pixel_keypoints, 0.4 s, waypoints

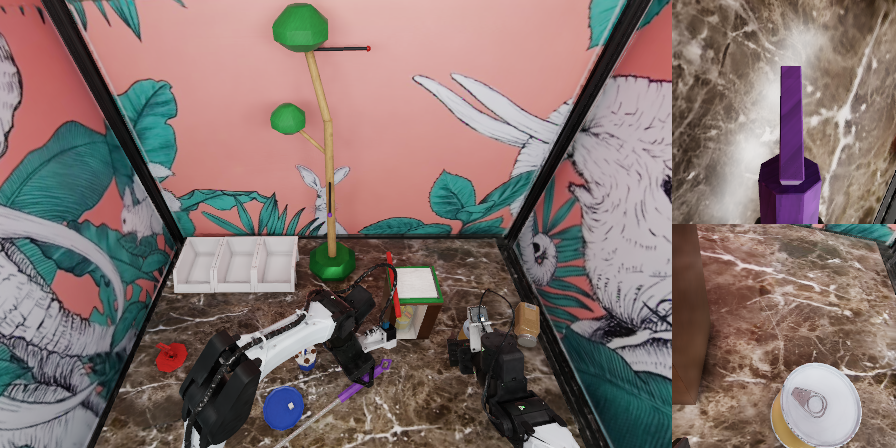R 321 258 773, 15 -25 96, 97 -15 -19, 90. L 70 360 769, 42 82 38, 39 22 -89, 18. Camera 882, -1 -70 -71

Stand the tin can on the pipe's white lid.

R668720561624681551672689565 L515696554535759541531751520
